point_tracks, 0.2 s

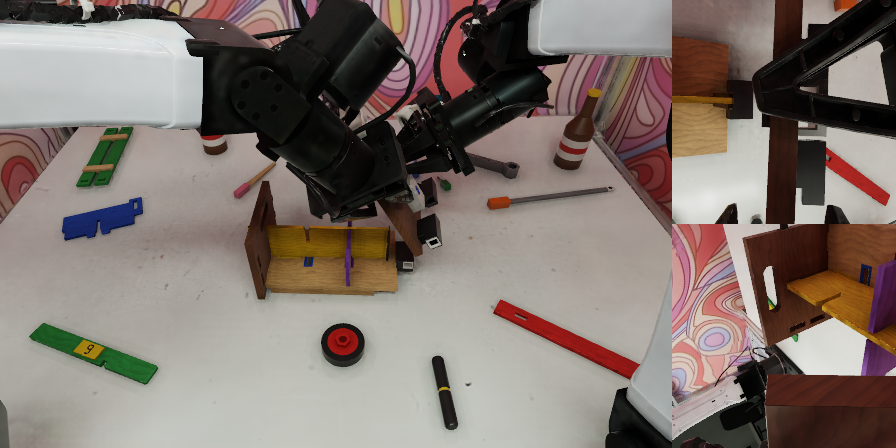R 62 -70 542, -84 49 24, 54 71 46, 11. L 58 -26 499, 52 32 79, 84 -37 -41, 41. Camera 495, -3 -74 -68
0: (475.9, 113.4, 0.513)
1: (380.2, 157.0, 0.534)
2: (392.5, 176.2, 0.549)
10: (331.1, 153.9, 0.404)
11: (411.8, 189.9, 0.486)
12: (364.4, 211.0, 0.511)

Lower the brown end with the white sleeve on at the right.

0: (476.0, 113.5, 0.513)
1: (382.4, 160.5, 0.537)
2: (390.3, 172.9, 0.546)
10: (331.1, 153.9, 0.404)
11: (395.4, 197.2, 0.495)
12: (379.8, 204.1, 0.503)
